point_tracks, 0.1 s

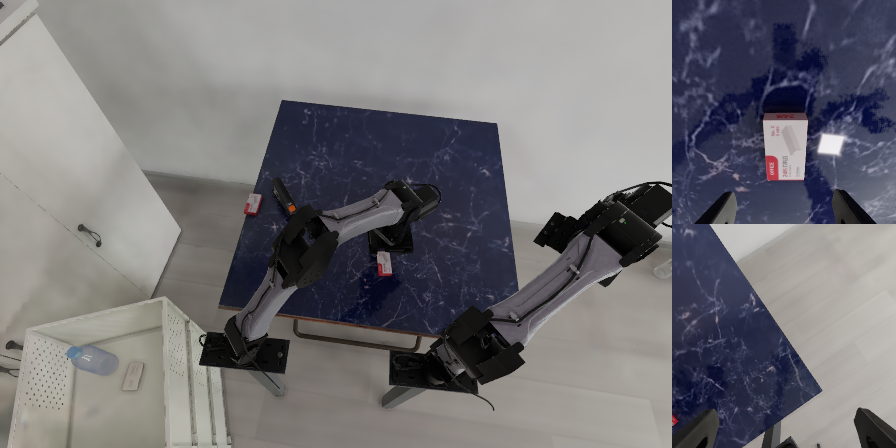R 462 53 722, 31 15 94, 74 58 -33, 92. L 135 72 978, -2 50 86, 100 -3 4, 64. Camera 947, 2 -51 -86
0: (591.9, 244.9, 0.609)
1: (544.0, 234.2, 0.741)
2: (598.5, 268.5, 0.703)
10: (393.5, 229.1, 0.874)
11: (402.1, 250.7, 0.979)
12: (370.9, 251.6, 0.976)

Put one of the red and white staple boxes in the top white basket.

0: (592.0, 244.9, 0.609)
1: (544.0, 234.1, 0.741)
2: (598.5, 268.5, 0.703)
10: (394.0, 231.8, 0.882)
11: (401.6, 253.8, 0.987)
12: (370.4, 254.4, 0.982)
